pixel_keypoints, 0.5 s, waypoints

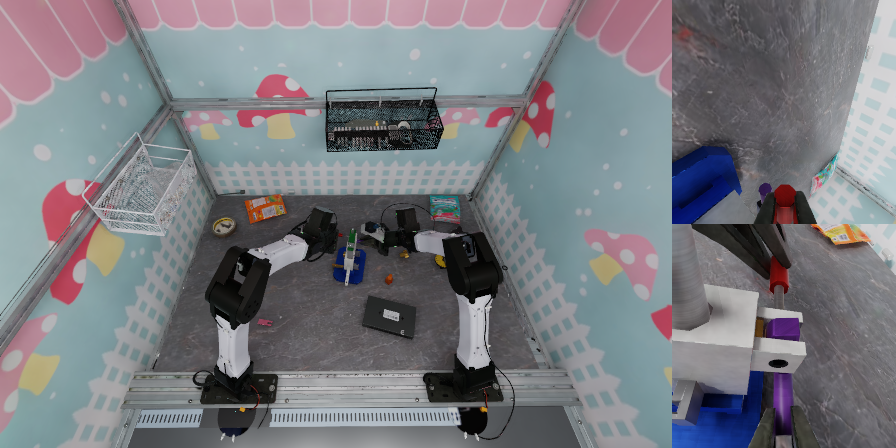R 100 64 1008, -85 11 52, 15 -89 44, 11. L -2 38 979, 37 -6 93, 12 -99 -11, 11. Camera 876, 0 -63 -78

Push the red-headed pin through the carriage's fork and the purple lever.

R558523501527531503528523498 L487523501502513501501521500
